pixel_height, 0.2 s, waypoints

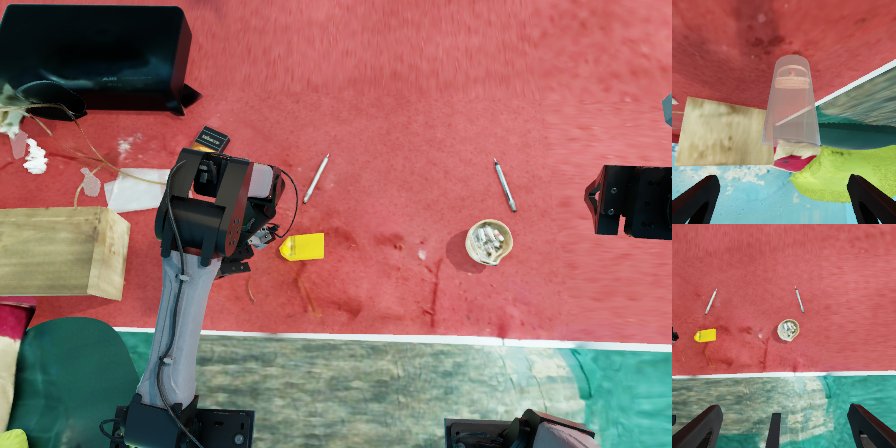R 326 487 214, 2 86 50, 100 1 -6, 92. L -258 961 289, -65 71 -27, 41 3 -91, 92. Camera 1105, 0 94 35, 100 0 0

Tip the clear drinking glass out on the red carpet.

L207261126493504504500
